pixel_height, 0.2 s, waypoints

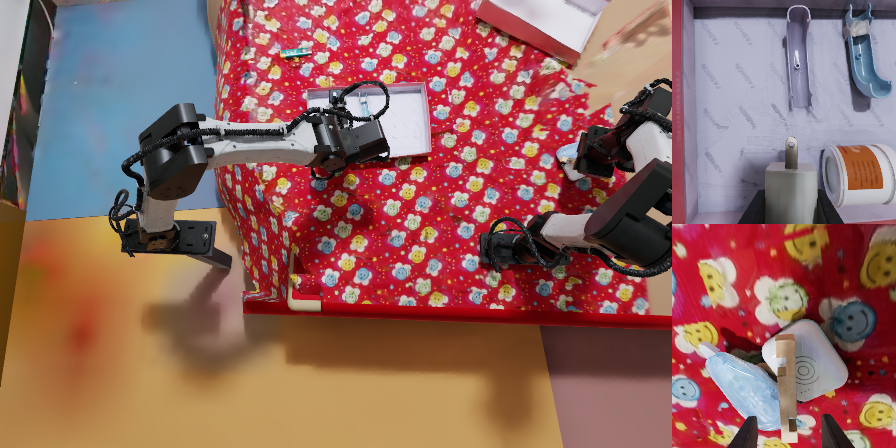R 557 866 349, 10 98 19, -23 21 -95, 37. L 4 840 384, 6 83 55, 100 -8 1, 25. Camera 917, -1 98 22, 100 1 0

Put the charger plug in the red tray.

R575161040494498504501 L341147051498501507475
